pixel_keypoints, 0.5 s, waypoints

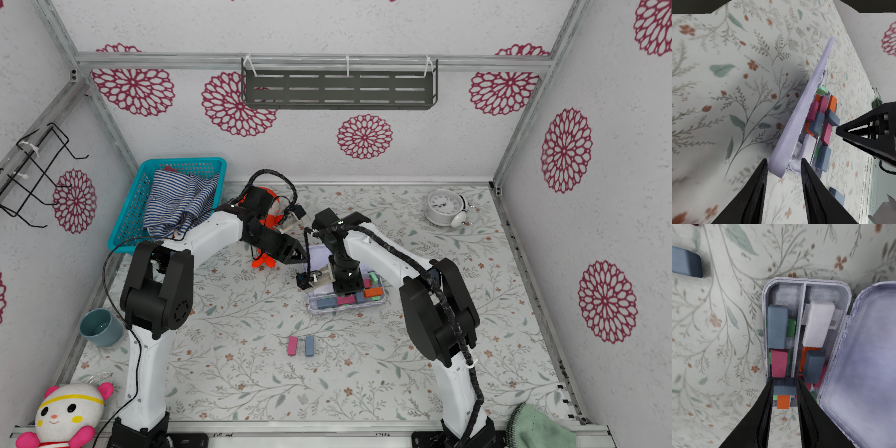R 22 162 916, -1 61 79, -19 -78 60, 25. L -87 87 967, 72 43 54, 53 16 -83, 35. Camera 875, 0 -63 -78

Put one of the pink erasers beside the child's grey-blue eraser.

R512567510512616508509596504 L430523504470551518465548492
